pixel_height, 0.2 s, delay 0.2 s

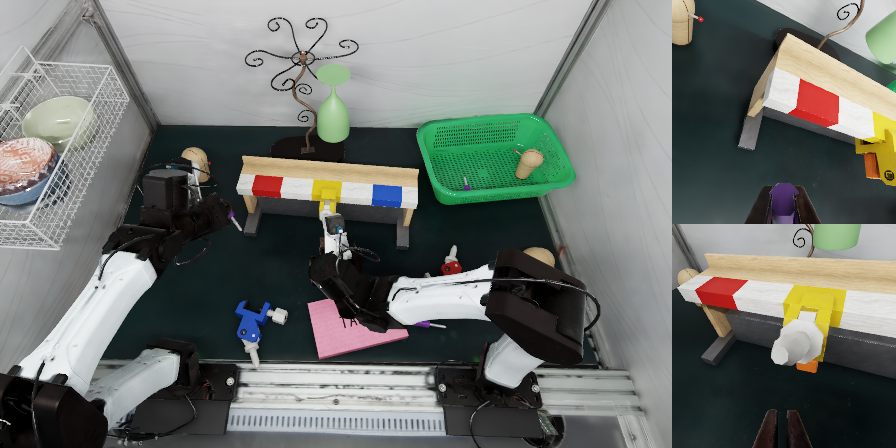R -22 711 413, -28 35 89, 96 9 27, 7. L -232 654 462, 26 64 73, 89 -44 7, 15. Camera 861, 0 84 54, 100 0 0

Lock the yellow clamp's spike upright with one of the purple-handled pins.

R326242154505498497501 L232207201498494488485
